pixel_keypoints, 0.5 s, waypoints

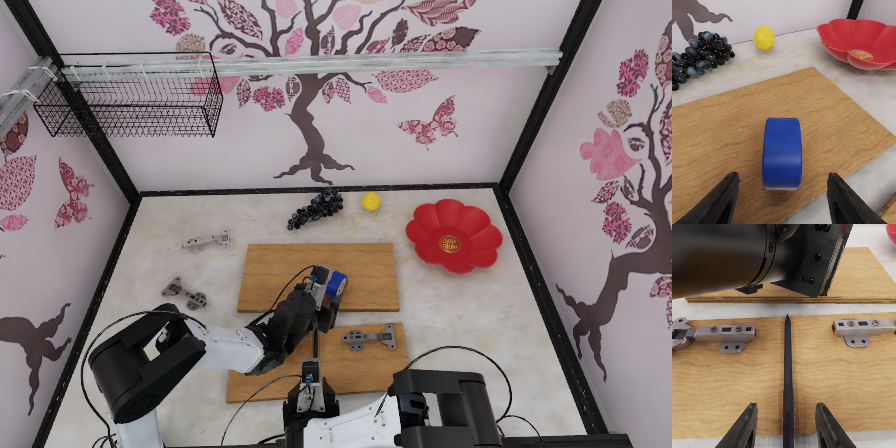R -46 323 793, -2 -35 93, 100 -2 1, 41. L -20 159 915, 45 -36 82, 88 37 -32, 61. Camera 891, -1 -63 -77

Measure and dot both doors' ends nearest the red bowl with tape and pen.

R476800560465730552491730551 L476637546515606542484584541
